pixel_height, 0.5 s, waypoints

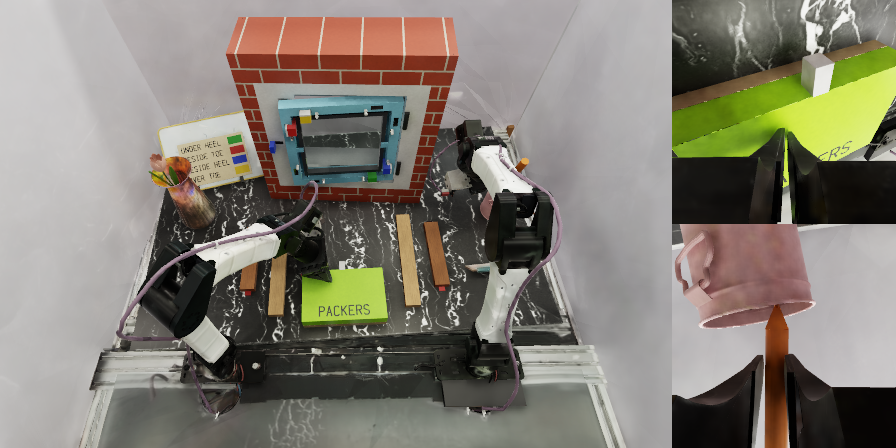R 431 810 630, 60 76 23, -11 -21 97, 18. L -53 900 393, 45 89 10, 89 -45 3, 0. Camera 964, -3 85 52, 100 4 0

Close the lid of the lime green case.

R508180146496499498519 L327276060501499503500
